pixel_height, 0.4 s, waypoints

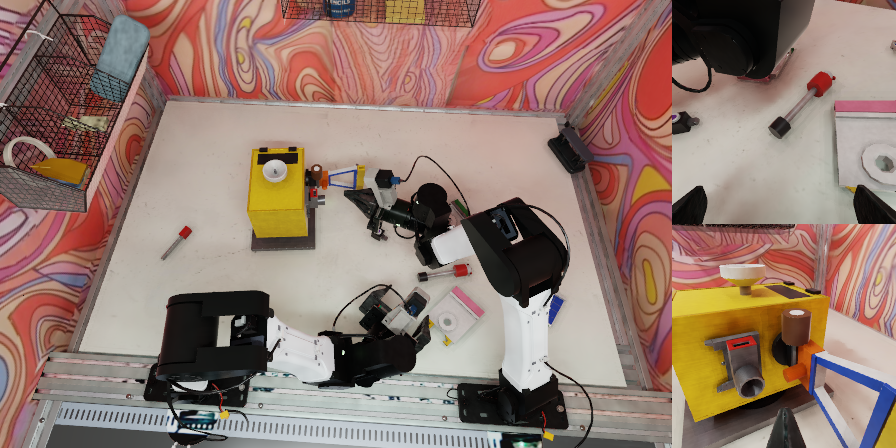R 26 741 479, -91 2 40, 40 0 91, 0. L 138 787 246, 54 38 75, 76 15 -63, 91. Camera 853, 0 88 48, 100 0 0

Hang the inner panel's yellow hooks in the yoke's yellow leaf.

R351194121501501500500 L428329045485514495501
